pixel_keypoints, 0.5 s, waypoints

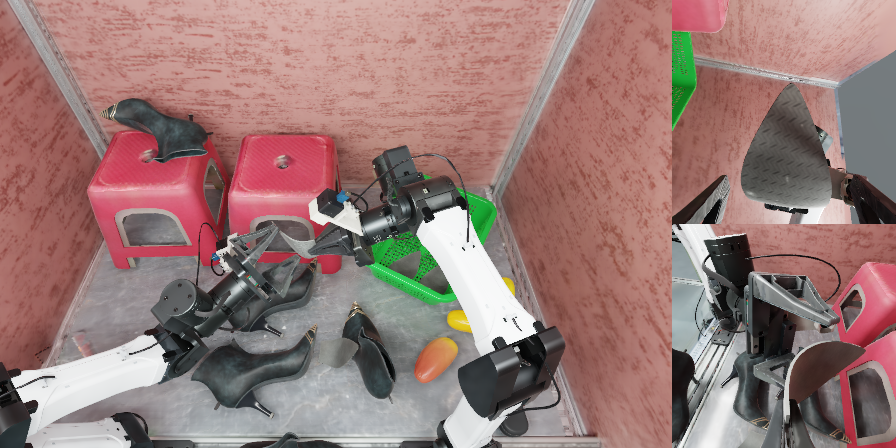R -35 41 671, -90 35 27, -14 -82 56, 2. L -94 41 695, 71 -66 23, -34 -61 -72, 89. Camera 891, 1 -63 -78

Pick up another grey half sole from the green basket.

R545499500481542502479529498 L396603506434507507460555501
